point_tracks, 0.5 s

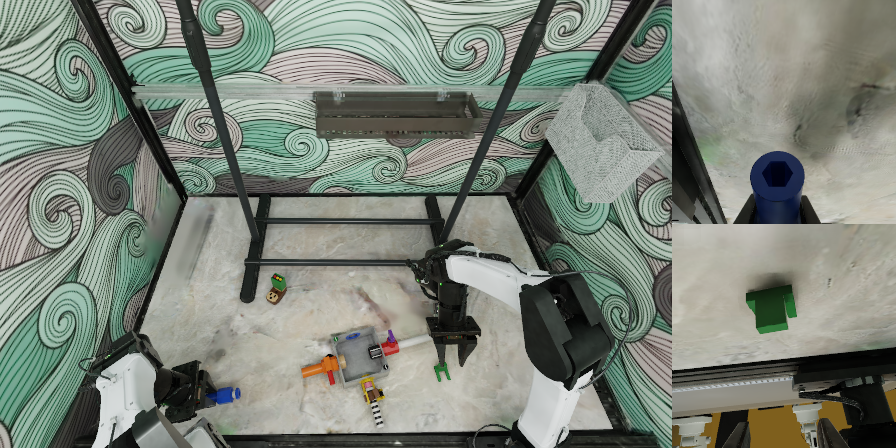R 253 298 732, 7 97 23, 100 -5 -7, 36. L -268 371 712, 35 54 76, -17 -77 62, 20. Camera 844, 1 -63 -78
0: (451.8, 310.0, 0.705)
1: (438.4, 360.2, 0.734)
2: (464.4, 359.6, 0.730)
10: (169.7, 388.3, 0.621)
11: (211.1, 387.8, 0.725)
12: (209.9, 408.1, 0.700)

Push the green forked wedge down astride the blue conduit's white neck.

0: (446.6, 303.7, 0.724)
1: (432.6, 350.4, 0.761)
2: (455.9, 346.9, 0.767)
10: (169.8, 388.4, 0.621)
11: (210.9, 392.8, 0.718)
12: (210.3, 403.0, 0.706)
